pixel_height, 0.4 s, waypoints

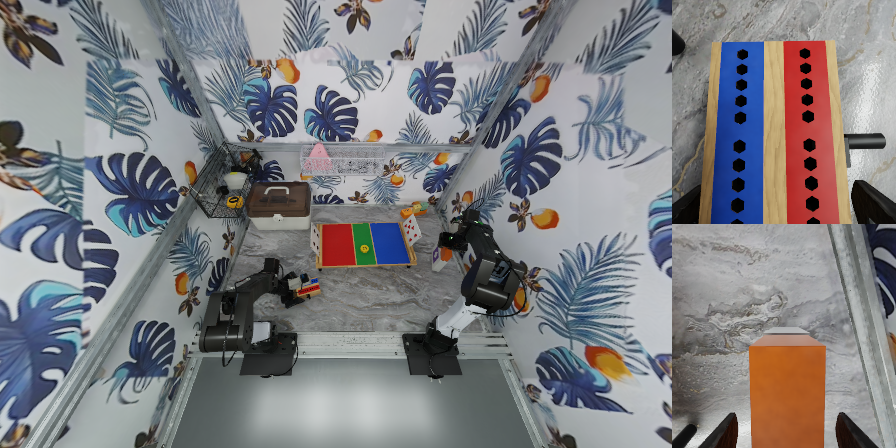R 515 772 497, 9 94 33, 96 0 -28, 61. L -152 877 323, 57 81 17, 30 -1 -96, 89. Camera 899, 1 78 63, 100 -1 0

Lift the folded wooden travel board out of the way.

R446246127500500500439 L300291020499500502441
